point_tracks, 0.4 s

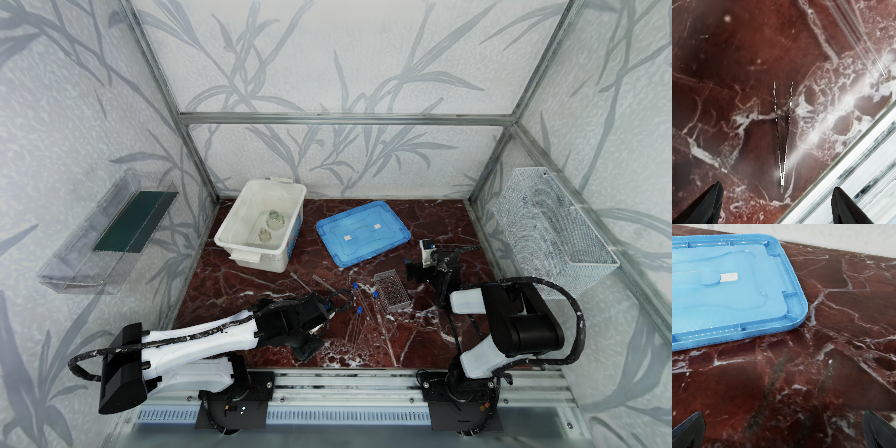R 294 127 965, -15 -35 92, 98 -19 9, 95. L -76 320 765, 23 47 85, 64 59 -49, 66. Camera 884, 0 -64 -77
0: (436.1, 278.0, 0.854)
1: (403.7, 263.2, 0.960)
2: (434.7, 256.7, 0.970)
10: (293.3, 333.0, 0.662)
11: (318.0, 351.1, 0.744)
12: (299.8, 326.6, 0.786)

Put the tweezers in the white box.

10: (293.7, 337.8, 0.672)
11: (317.2, 355.7, 0.753)
12: (299.1, 331.6, 0.795)
